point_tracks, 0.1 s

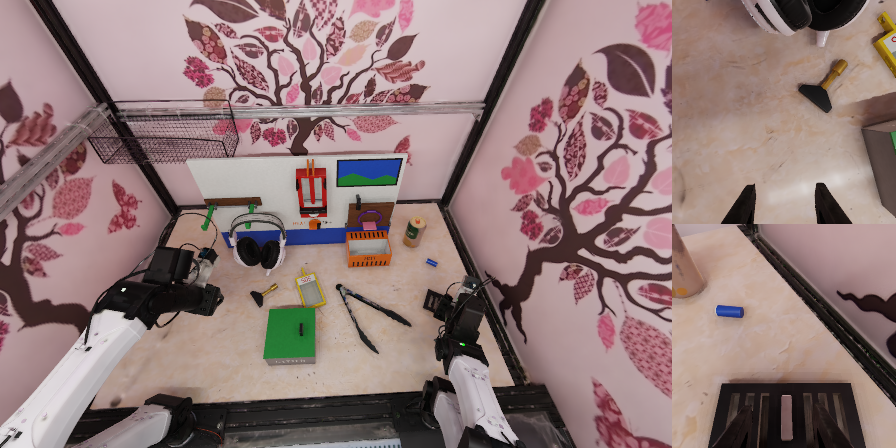R 351 222 782, 36 -24 90, 90 34 -27, 40. L -320 187 690, 9 24 97, 98 16 -13, 38. Camera 817, 1 -66 -75
0: (457.3, 323.1, 0.674)
1: (445.1, 295.4, 0.790)
2: (466.1, 304.0, 0.774)
10: (182.7, 297.3, 0.574)
11: (222.8, 298.2, 0.686)
12: (202.3, 293.8, 0.694)

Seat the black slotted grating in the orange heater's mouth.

0: (456.2, 319.9, 0.694)
1: (445.8, 290.1, 0.806)
2: (466.1, 298.5, 0.790)
10: (182.6, 297.4, 0.574)
11: (223.0, 298.3, 0.686)
12: (202.1, 293.7, 0.694)
